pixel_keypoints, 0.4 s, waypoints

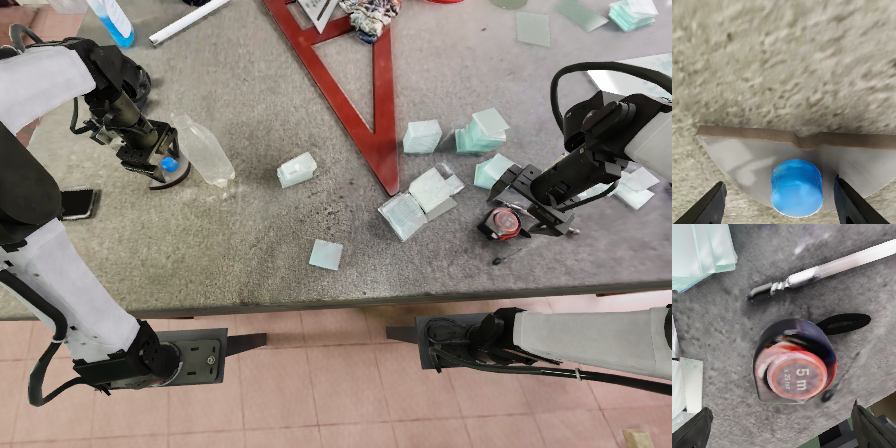R 356 -23 532, -4 37 93, 72 66 -24, 91. L -388 -133 606, -4 41 91, 18 -90 41, 68. Camera 557, 2 -36 -93

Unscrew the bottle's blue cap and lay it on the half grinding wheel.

R722445529652467520697514525 L287336445335376459315427452
